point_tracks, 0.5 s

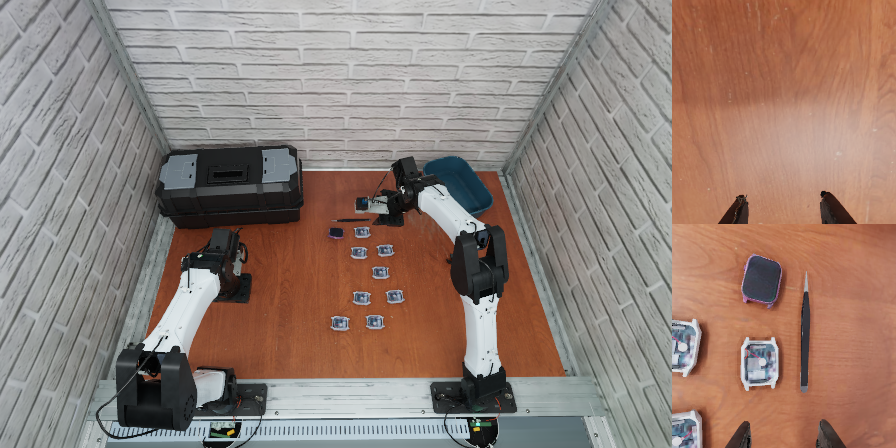R 118 -21 1099, -49 29 82, -5 -95 30, 39. L -253 181 946, -3 39 92, 100 4 1, 39. Camera 987, 1 -56 -83
0: (400.9, 203.5, 1.000)
1: (376.2, 226.4, 1.090)
2: (374.6, 207.6, 1.108)
10: (226.1, 282.9, 0.835)
11: (249.3, 294.7, 0.946)
12: (226.1, 293.9, 0.945)

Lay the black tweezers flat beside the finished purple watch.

0: (410.3, 201.6, 0.971)
1: (382.4, 223.8, 1.061)
2: (380.7, 204.0, 1.076)
10: (226.1, 282.9, 0.835)
11: (249.4, 294.8, 0.946)
12: (226.1, 293.9, 0.945)
